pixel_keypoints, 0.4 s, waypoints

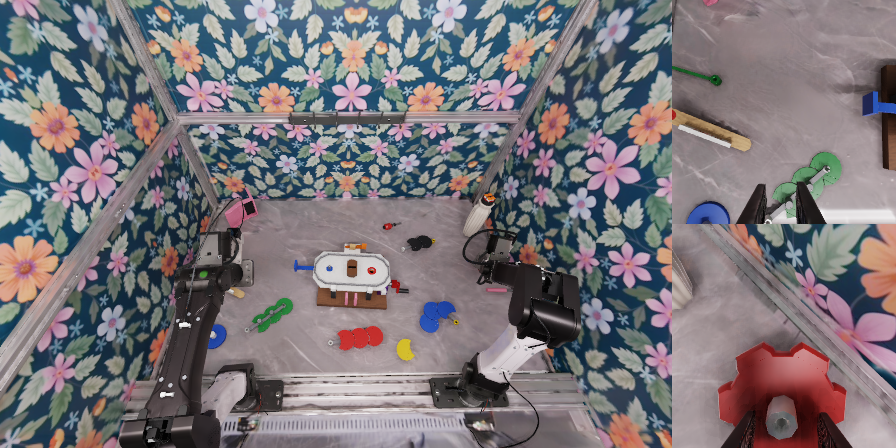R 549 140 972, 47 4 88, 74 53 -42, 38. L -258 130 762, -1 8 100, 100 -2 1, 20. Camera 883, 0 -64 -77

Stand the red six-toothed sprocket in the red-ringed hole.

R654563504643550506662566501 L392576500417569500400570500
